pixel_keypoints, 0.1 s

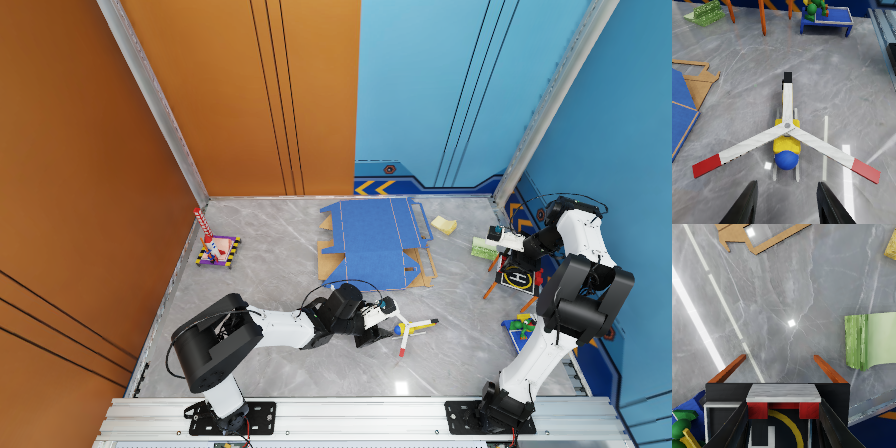R 484 112 887, -28 50 82, 41 -71 58, 48. L 133 271 826, 84 24 49, 17 74 -65, 43. Camera 875, -1 -65 -76

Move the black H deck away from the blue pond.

R703529498667570500670547495 L513645496554670494547631500
